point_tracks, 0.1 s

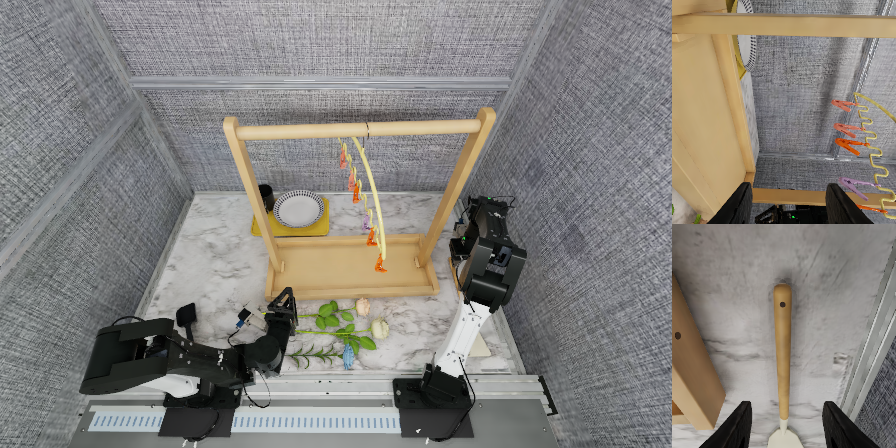R 414 130 939, 2 71 70, 100 0 -3, 49. L -126 195 774, 16 -75 64, -2 -65 -76, 50. Camera 892, 0 -62 -78
0: (473.2, 238.9, 0.855)
1: (451.1, 263.6, 0.940)
2: (472.3, 263.6, 0.938)
10: (276.5, 340.7, 0.698)
11: (287.7, 289.8, 0.748)
12: (291.5, 301.6, 0.801)

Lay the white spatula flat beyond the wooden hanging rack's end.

0: (475.1, 237.7, 0.844)
1: (451.6, 262.2, 0.930)
2: (473.0, 262.2, 0.929)
10: (276.5, 340.7, 0.698)
11: (287.6, 289.7, 0.748)
12: (291.5, 301.6, 0.801)
